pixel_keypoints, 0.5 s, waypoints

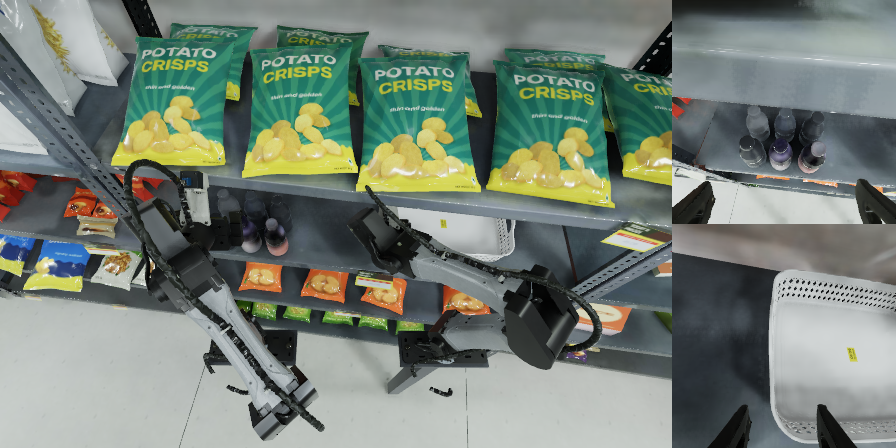R 139 -1 903, 21 -36 91, 97 -1 -22, 46. L -238 -20 712, 2 -45 89, 100 1 -2, 93. Camera 928, 0 -50 -86

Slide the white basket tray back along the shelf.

R552530501543501501569501500 L357530500408485500352485500
